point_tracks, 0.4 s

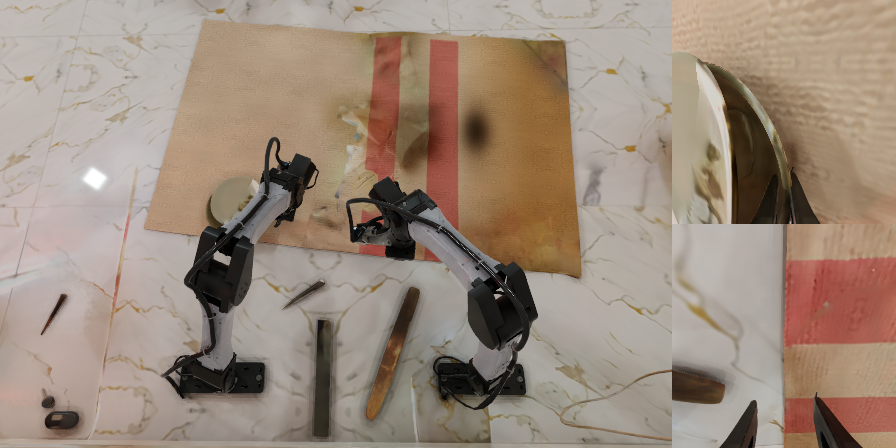R 151 60 1067, 3 35 94, 12 -93 34, 38. L -183 -38 1157, -42 12 90, 89 26 38, 6. Camera 1112, -3 -34 -94
0: (403.6, 232.4, 0.955)
1: (397.0, 260.1, 1.057)
2: (398.7, 237.3, 1.077)
10: (280.7, 202.5, 1.049)
11: (271.4, 211.1, 1.162)
12: (261.9, 208.4, 1.152)

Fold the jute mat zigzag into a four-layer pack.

0: (393.9, 232.4, 0.965)
1: (388.5, 259.7, 1.067)
2: (390.3, 237.3, 1.087)
10: (271.1, 210.8, 0.992)
11: (260.3, 217.1, 1.104)
12: (252.6, 215.6, 1.095)
